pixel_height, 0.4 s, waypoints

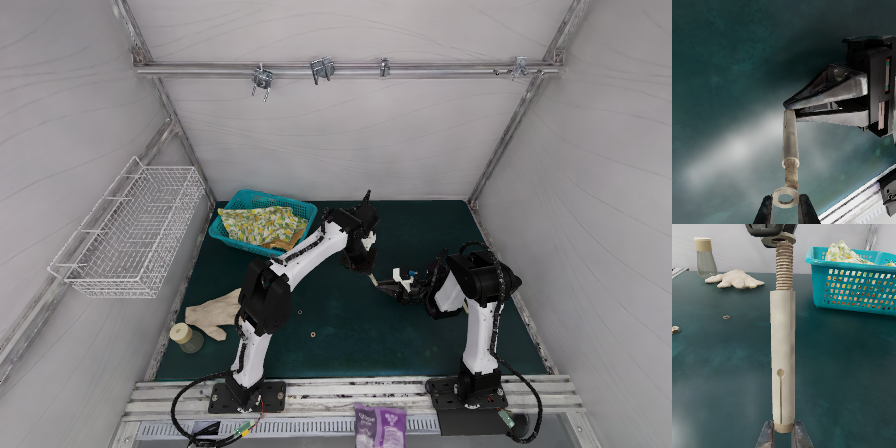R 150 825 432, -99 10 14, 14 -5 99, 10. L 97 727 428, 35 94 -1, 87 -33 -37, 14. Camera 882, 0 76 65, 100 -1 0

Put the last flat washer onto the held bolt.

R380286058500500500490 L367271155502500499486
